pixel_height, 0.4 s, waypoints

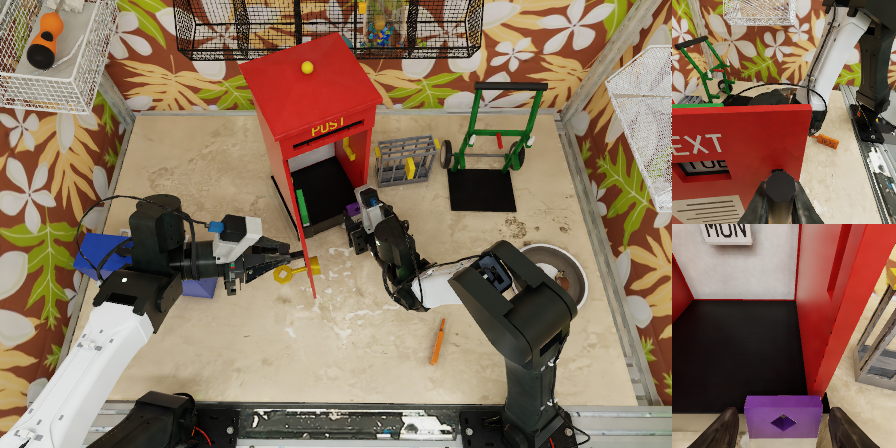R 37 795 434, -39 32 87, 91 -1 41, 60. L -93 599 251, 97 21 16, 17 0 -99, 16. Camera 855, -1 89 45, 100 2 0

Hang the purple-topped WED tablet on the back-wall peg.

R358211057499501500501 L283254256500500500485
